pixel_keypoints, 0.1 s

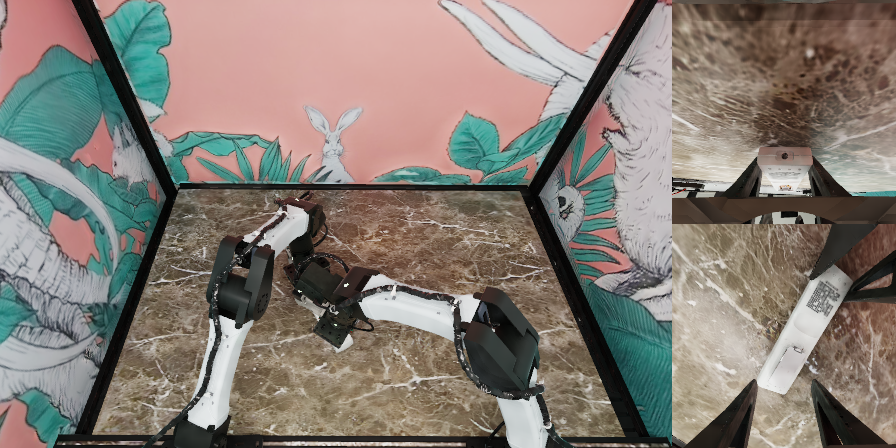R -2 232 865, -12 45 88, 52 -73 44, 56. L -59 175 970, 16 84 51, 86 -37 34, 48. Camera 881, 0 -63 -78

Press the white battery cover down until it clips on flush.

R501627517482659521507635510 L469547507487595505469608511
